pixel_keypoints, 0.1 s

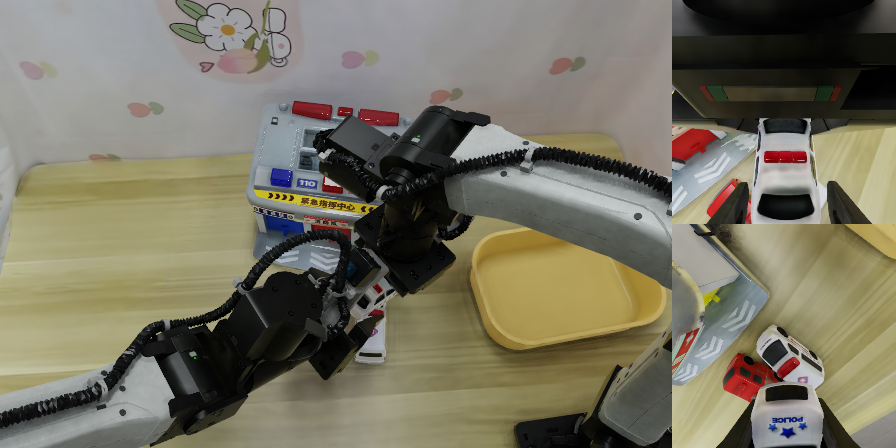R 71 63 681, -5 51 86, 62 69 -38, 38. L 27 95 660, 64 -20 74, 63 69 -36, 54. Camera 752, 0 -48 -88

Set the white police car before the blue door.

R572501499552567489563584510 L452669497543647497505582495
